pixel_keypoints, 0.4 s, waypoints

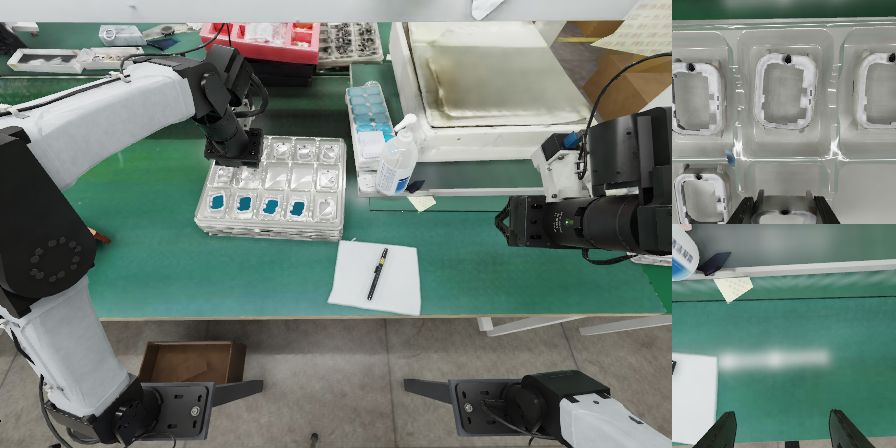R 289 -3 433, 1 -2 100, 100 3 -1, 58. L -191 -131 596, 0 22 98, 100 5 -1, 36. Camera 565, 0 -47 -88

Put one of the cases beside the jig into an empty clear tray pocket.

R751498500656496500708498500 L393371512425416510403414509
